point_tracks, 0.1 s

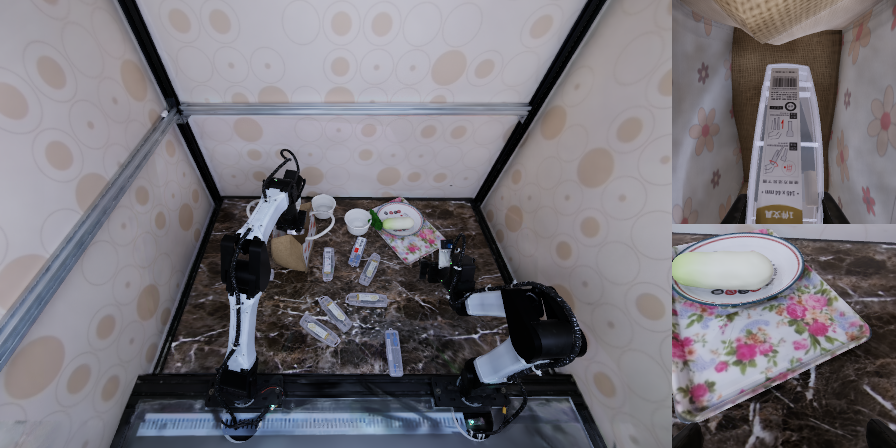R 342 127 967, -6 -35 93, 100 -5 4, 95. L -150 21 972, 0 49 87, 99 11 -6, 37. Camera 892, 1 -64 -77
0: (449.7, 279.2, 0.855)
1: (418.2, 261.6, 0.965)
2: (450.6, 259.8, 0.970)
10: (288.1, 212.2, 0.867)
11: (301.1, 231.0, 0.971)
12: (285.0, 229.2, 0.974)

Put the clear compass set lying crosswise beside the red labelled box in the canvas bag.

0: (449.7, 279.2, 0.855)
1: (418.2, 261.5, 0.965)
2: (450.6, 259.8, 0.970)
10: (288.9, 212.8, 0.878)
11: (299.9, 232.0, 0.980)
12: (287.7, 230.5, 0.983)
